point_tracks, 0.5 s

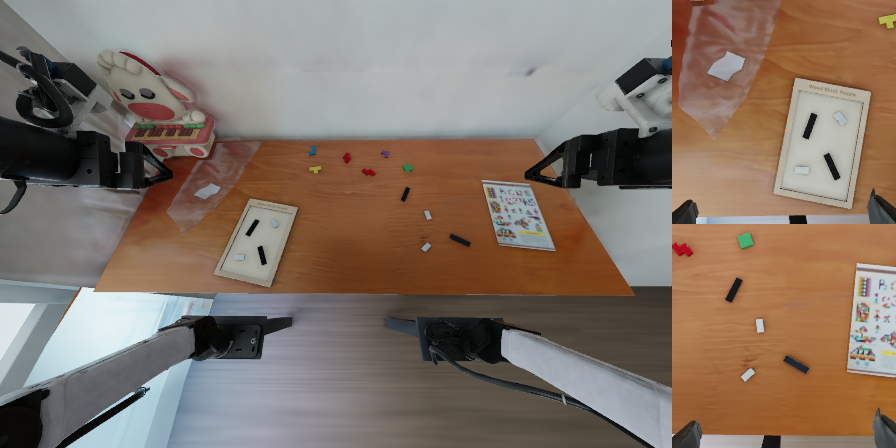R 367 -82 304, -1 -7 100, 100 0 1, 92. L -333 -85 313, 1 -6 100, 100 2 -1, 92. Camera 564, -1 -42 -91
0: (712.1, 148.6, 0.184)
1: (528.7, 173.5, 0.303)
2: (597.2, 173.5, 0.304)
10: (10.1, 149.1, 0.193)
11: (169.0, 173.9, 0.312)
12: (102.5, 172.4, 0.313)

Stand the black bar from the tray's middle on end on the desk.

0: (634.1, 167.0, 0.232)
1: (517.7, 193.1, 0.351)
2: (546.4, 188.1, 0.352)
10: (84.9, 169.3, 0.235)
11: (185.1, 192.7, 0.355)
12: (155.4, 194.4, 0.355)
